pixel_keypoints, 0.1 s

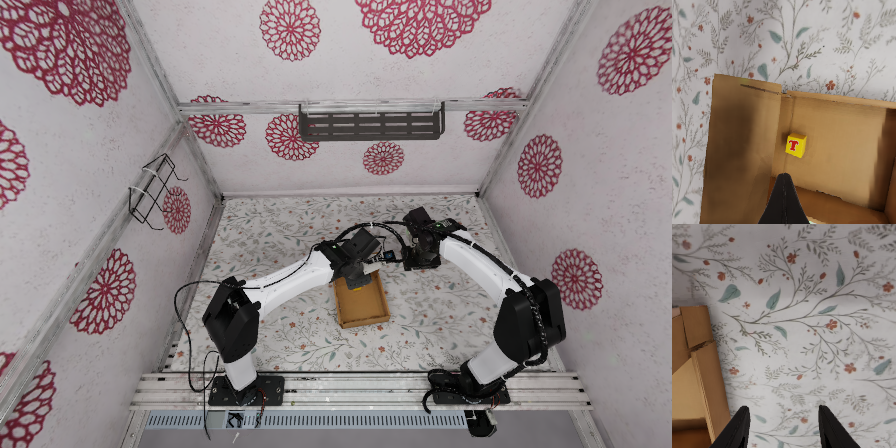R 243 127 868, 1 43 90, 100 -7 2, 48. L 77 144 841, 31 26 92, 27 90 -34, 0. Camera 891, -2 -63 -78

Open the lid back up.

R588541500564562500589559500 L514572529525584524523574524
